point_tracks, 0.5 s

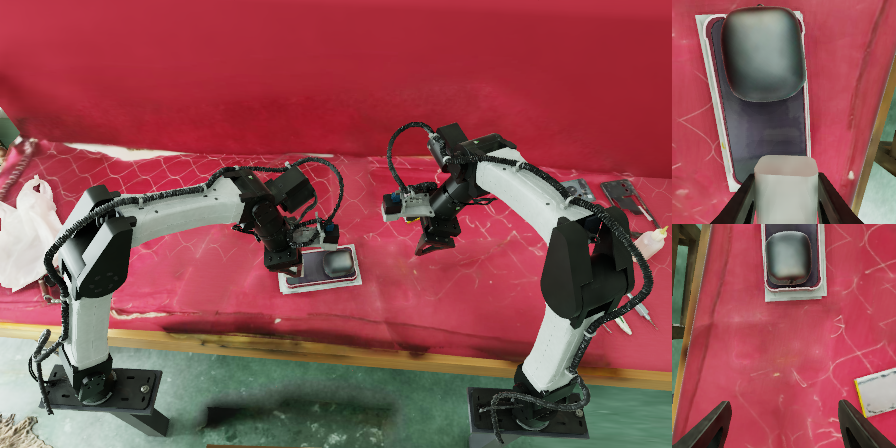R 158 20 951, -41 55 73, -12 -82 56, 78. L -82 81 983, 28 57 77, 7 79 -61, 42. Camera 935, 0 -56 -83
0: (451.1, 198.1, 0.864)
1: (421.2, 255.2, 0.924)
2: (410.8, 214.0, 0.979)
10: (273.6, 230.8, 0.891)
11: (296.2, 276.6, 0.965)
12: (295.6, 251.4, 1.002)

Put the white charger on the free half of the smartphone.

0: (453.0, 200.2, 0.858)
1: (422.8, 257.9, 0.917)
2: (412.2, 215.9, 0.973)
10: (273.3, 228.0, 0.884)
11: (298.8, 267.7, 0.967)
12: (297.2, 247.3, 0.994)
